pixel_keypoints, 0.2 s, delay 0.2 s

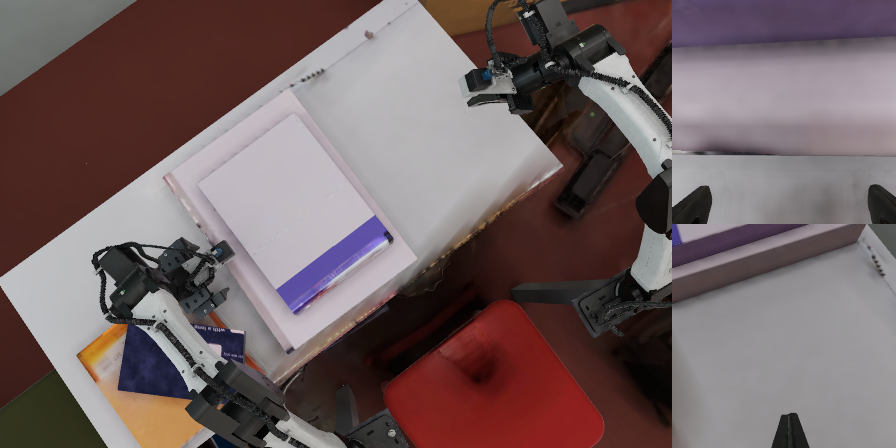R 244 -214 1155, -66 27 70, -24 -96 14, 0. L -241 89 1245, 36 -18 92, 59 81 -8, 93. Camera 1283, 0 -11 -99

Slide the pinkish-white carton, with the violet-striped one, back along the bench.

R698275499639326499636310498 L342595504397608501362533504
